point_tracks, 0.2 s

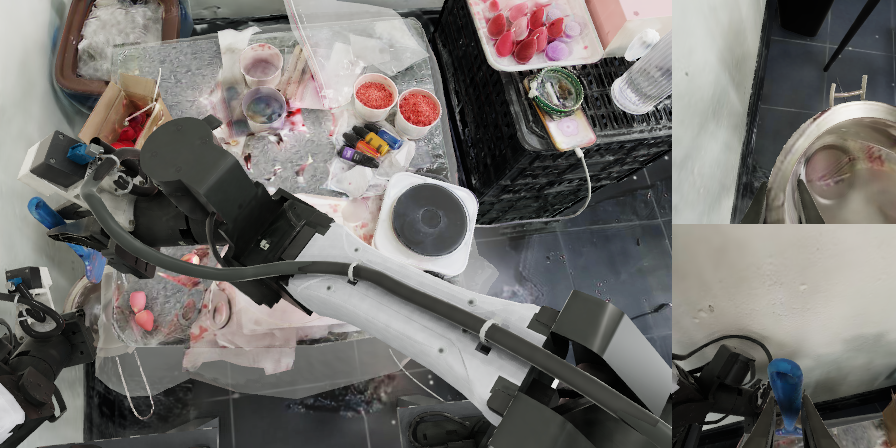R -263 0 457, -98 5 18, 3 -90 44, 17. L -393 139 702, -16 -31 94, 97 -22 10, 19. Camera 682, 5 -29 -96
0: (178.5, 216.9, 0.435)
1: (58.7, 241.3, 0.449)
2: (69.5, 207.3, 0.465)
10: (36.7, 365.0, 0.590)
11: (84.9, 314.3, 0.704)
12: (58.3, 320.4, 0.701)

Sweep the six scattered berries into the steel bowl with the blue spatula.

0: (201.6, 256.6, 0.430)
1: (84.5, 263.5, 0.452)
2: (91.9, 244.7, 0.461)
10: (36.8, 365.1, 0.590)
11: (78.9, 315.9, 0.704)
12: (64.7, 319.2, 0.702)
